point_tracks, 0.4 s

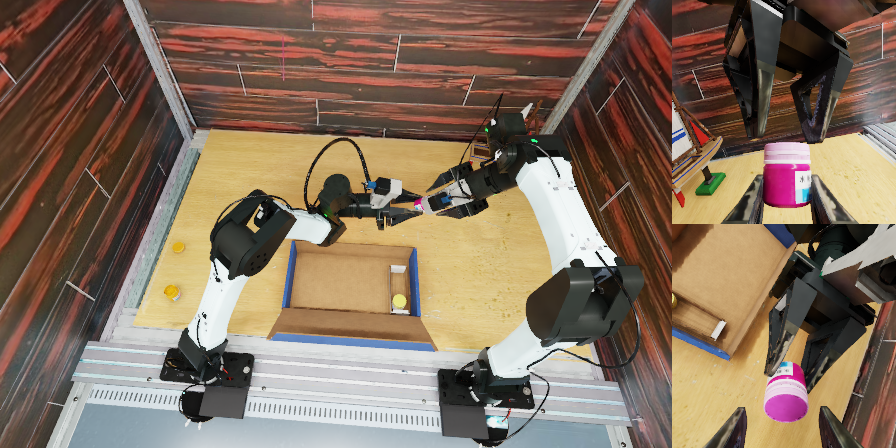R 217 -49 785, -57 26 78, -39 -92 1, 50. L 183 -42 817, 98 1 -19, -8 93 -36, 31. Camera 883, 1 -55 -84
0: (486.4, 181.7, 0.692)
1: (443.1, 216.1, 0.785)
2: (430.2, 186.2, 0.786)
10: (364.3, 205.4, 0.840)
11: (417.6, 216.0, 0.808)
12: (417.6, 195.2, 0.826)

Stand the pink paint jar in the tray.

0: (481.6, 183.1, 0.700)
1: (439.2, 216.5, 0.793)
2: (426.5, 186.8, 0.794)
10: (364.3, 205.4, 0.840)
11: (417.6, 213.6, 0.810)
12: (417.6, 197.7, 0.824)
